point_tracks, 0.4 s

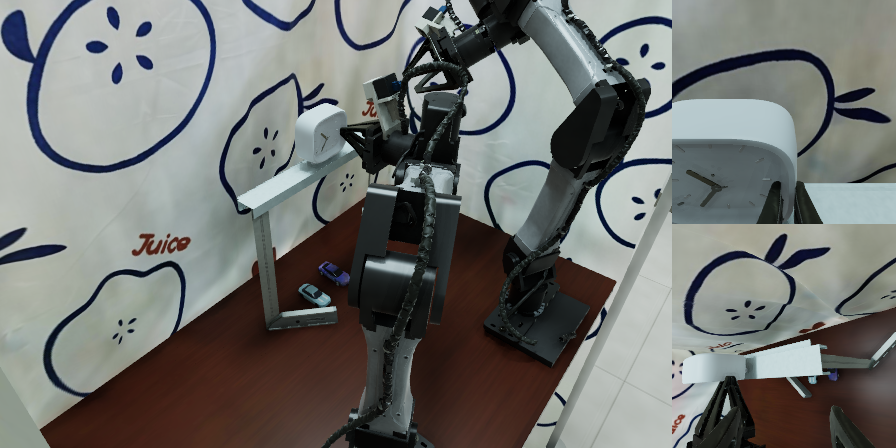R 144 -260 923, -82 42 38, 50 23 83, 55. L 21 -156 866, -77 -36 53, 64 -46 62, 10. Camera 743, 0 -80 -60
0: (476.9, 43.6, 0.878)
1: (407.4, 70.4, 0.892)
2: (422.8, 89.7, 0.954)
10: (408.2, 152.0, 0.802)
11: (353.9, 129.0, 0.875)
12: (343.0, 135.0, 0.856)

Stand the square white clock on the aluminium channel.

0: (476.9, 43.6, 0.878)
1: (407.3, 70.3, 0.892)
2: (422.9, 89.9, 0.955)
10: (408.3, 156.4, 0.808)
11: (352.6, 134.1, 0.877)
12: (345.3, 138.3, 0.865)
